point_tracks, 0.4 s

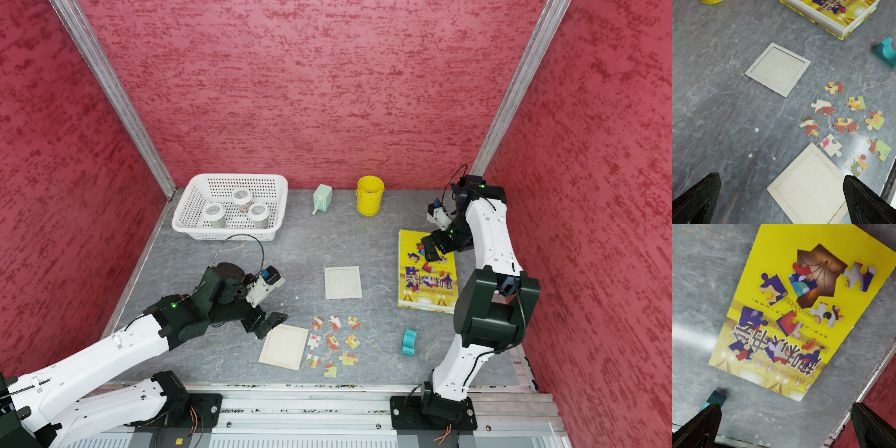R 294 79 840, -5 55 84, 94 -26 22, 93. L -152 195 759, 58 11 80, 58 64 -51, 93. Camera 866, 1 -63 -78
0: (461.0, 229.7, 0.740)
1: (425.8, 258.9, 0.828)
2: (461.6, 247.3, 0.853)
10: (232.8, 308.3, 0.662)
11: (285.7, 321.5, 0.730)
12: (263.8, 286.2, 0.788)

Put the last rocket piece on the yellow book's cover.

0: (460.2, 229.7, 0.740)
1: (424.7, 258.5, 0.828)
2: (460.5, 246.9, 0.854)
10: (232.2, 307.9, 0.661)
11: (285.3, 321.4, 0.728)
12: (263.6, 286.0, 0.786)
